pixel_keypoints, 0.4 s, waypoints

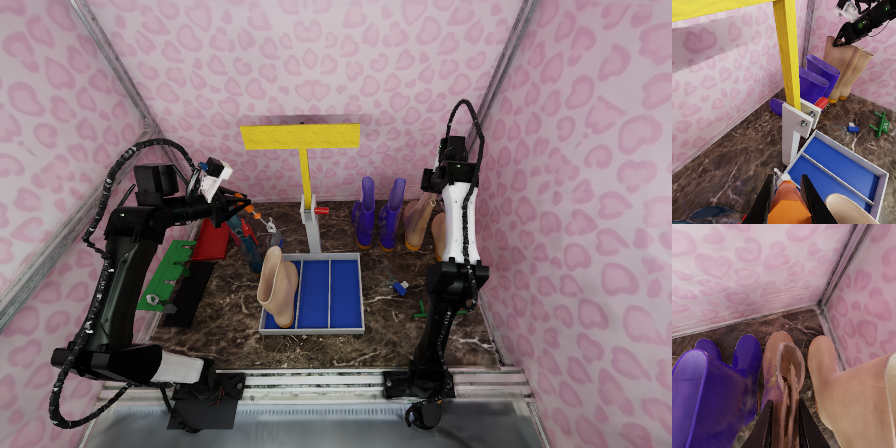R 319 -129 843, 16 -5 99, 97 18 -15, 19. L -234 -60 659, 74 -20 64, 61 60 -52, 20. Camera 889, -2 -63 -78

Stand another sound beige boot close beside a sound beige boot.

R606434498594440497600440500 L357476500410468508407461492
